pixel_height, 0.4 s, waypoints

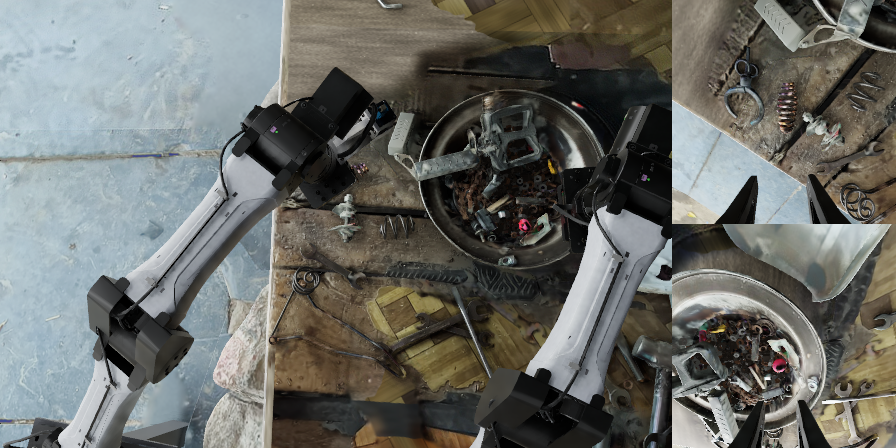R 313 908 201, 5 99 11, 7 10 -99, 24. L -14 929 275, 15 97 18, 54 7 -84, 38. Camera 1068, 0 98 21, 100 0 0

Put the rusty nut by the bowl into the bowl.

done
